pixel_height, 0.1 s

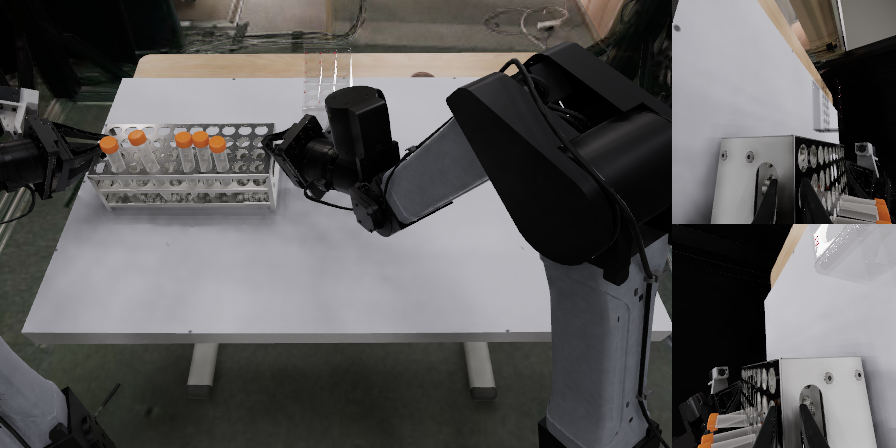R -86 495 485, -72 34 61, 40 92 -4, 16. L -327 497 486, 65 39 65, 49 -87 3, 18. Camera 570, 0 82 58, 100 0 0

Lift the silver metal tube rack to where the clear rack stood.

R274148069504502500498 L111151067498504494497
